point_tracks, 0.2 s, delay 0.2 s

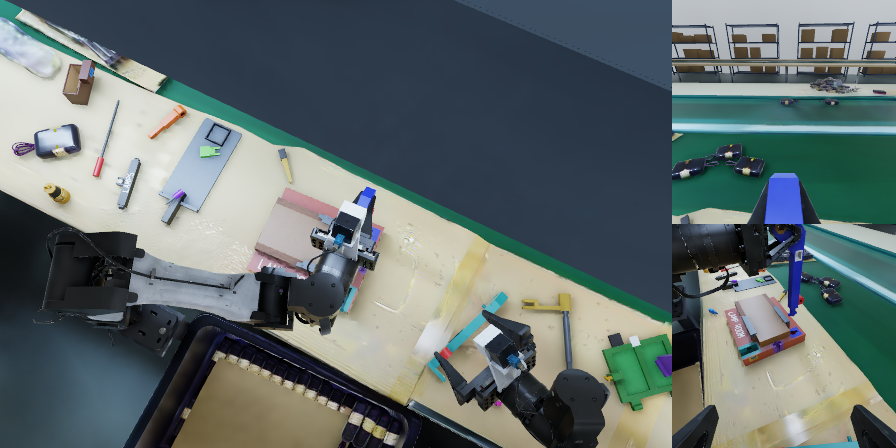R 193 170 833, -58 -57 58, 78 -61 17, 95. L 45 -34 843, 39 -88 27, 92 37 -12, 16. Camera 1053, 0 -27 -96
0: (527.7, 398.7, 0.763)
1: (436.6, 363.0, 0.823)
2: (493.1, 313.7, 0.843)
10: (334.5, 273.5, 0.811)
11: (376.7, 206.0, 0.841)
12: (354.6, 197.3, 0.845)

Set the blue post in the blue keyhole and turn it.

0: (527.7, 398.7, 0.763)
1: (436.6, 363.0, 0.823)
2: (493.0, 313.7, 0.843)
10: (341.7, 280.0, 0.836)
11: (378.4, 212.6, 0.866)
12: (366.5, 207.7, 0.868)
